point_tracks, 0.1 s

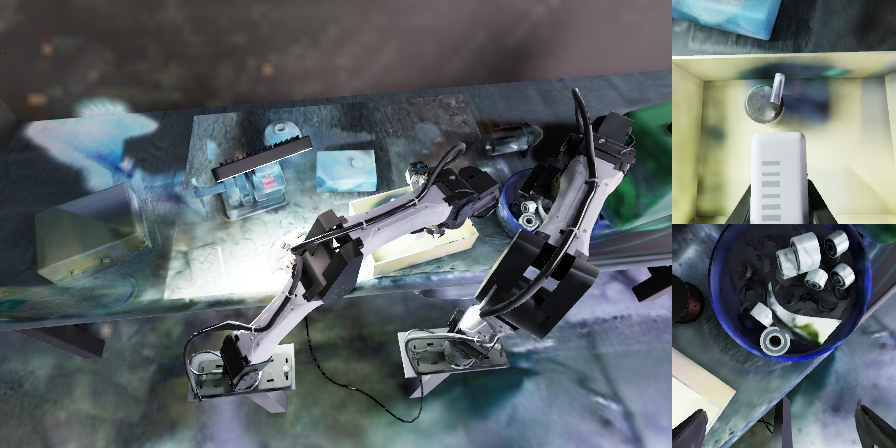R 453 -45 778, 28 21 94, 79 50 -35, 91. L 182 -20 871, -16 -2 99, 96 -24 15, 27. Camera 854, -2 -54 -84
0: (571.1, 184.4, 0.665)
1: (527.2, 189.8, 0.797)
2: (579.9, 215.5, 0.759)
10: (435.7, 215.1, 0.752)
11: (423.2, 212.9, 0.874)
12: (404.7, 217.7, 0.867)

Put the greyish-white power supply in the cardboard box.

0: (571.1, 184.4, 0.665)
1: (526.9, 189.7, 0.797)
2: (580.2, 215.6, 0.758)
10: (436.1, 219.2, 0.762)
11: (419.5, 216.9, 0.882)
12: (411.6, 219.1, 0.880)
